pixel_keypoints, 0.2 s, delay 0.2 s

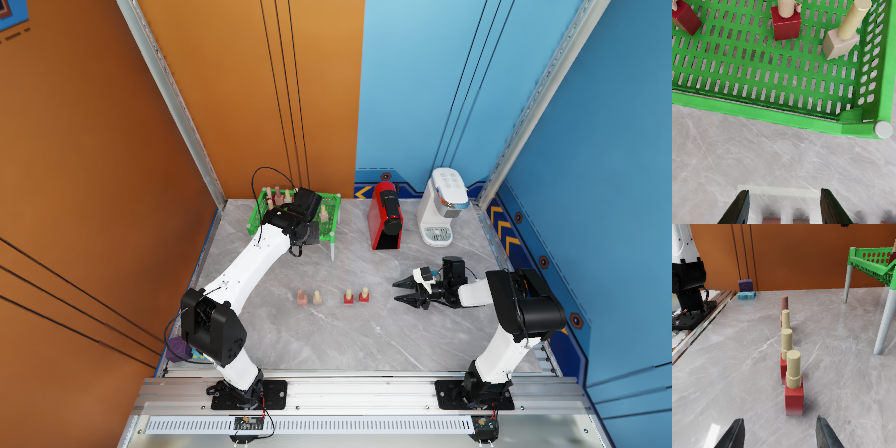R 191 210 859, -100 5 7, 1 -75 66, 42. L -99 36 842, -2 12 99, 100 -5 3, 42. Camera 892, -1 -64 -77

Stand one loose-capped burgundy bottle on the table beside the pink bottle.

R600599500562612504559589496 L468469590479479578463480577
